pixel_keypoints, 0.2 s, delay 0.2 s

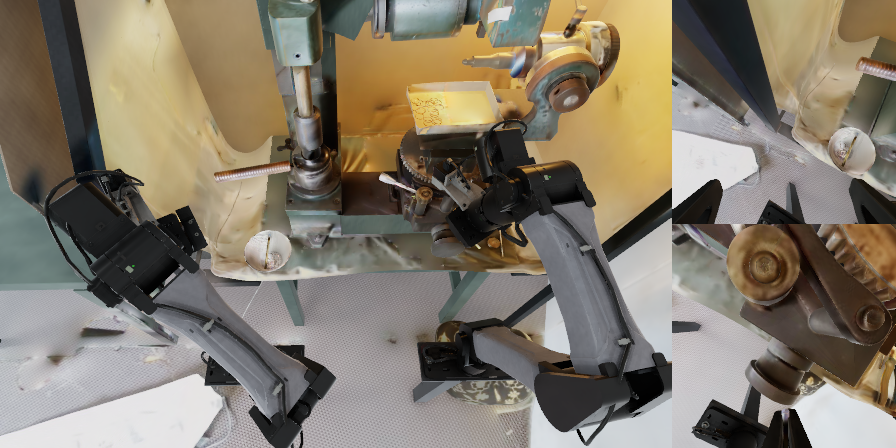R 236 5 685, -9 21 97, 83 -53 19, 4. L -289 24 586, -32 -12 94, 87 -43 24, 92. Camera 823, -2 -53 -85

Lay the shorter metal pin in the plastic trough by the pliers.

R685502502646523505654517501 L312544496357499495289543496
